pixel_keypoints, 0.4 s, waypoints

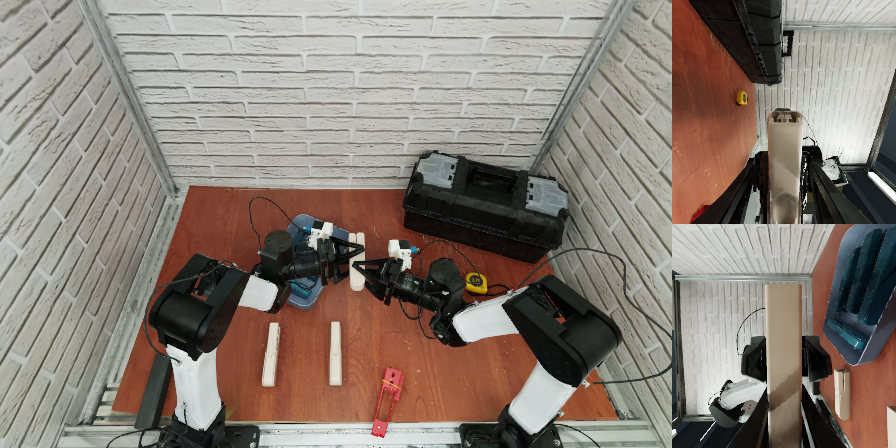R 50 100 815, -92 -32 25, -1 64 77, 25. L 48 74 838, 98 -14 13, 1 -65 -76, 56. Camera 877, 1 -64 -77

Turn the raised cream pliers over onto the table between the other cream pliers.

R575597501523564513522572490 L469561502521541524520554486
